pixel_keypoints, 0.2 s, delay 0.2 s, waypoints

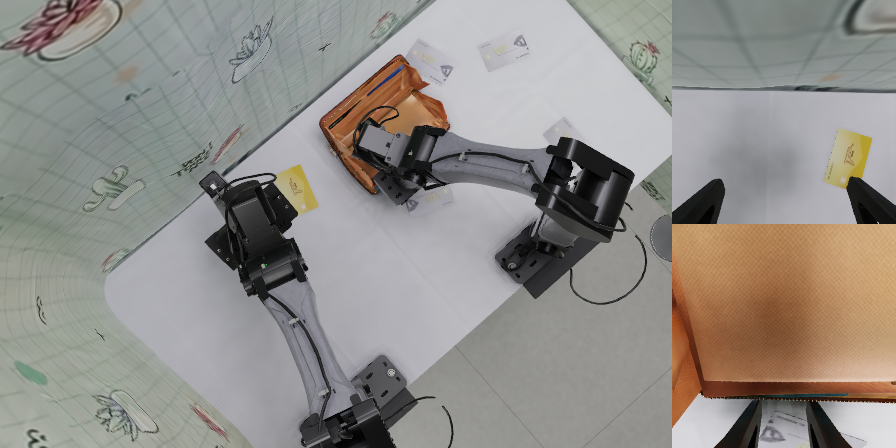R 117 -78 1274, -5 10 99, 76 -65 10, 35. L -151 -13 1160, -33 -29 90, 75 -66 6, 91. Camera 1280, 0 -9 -100

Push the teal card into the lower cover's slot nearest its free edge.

R569412500548442500568416500 L426522500435454500382524500
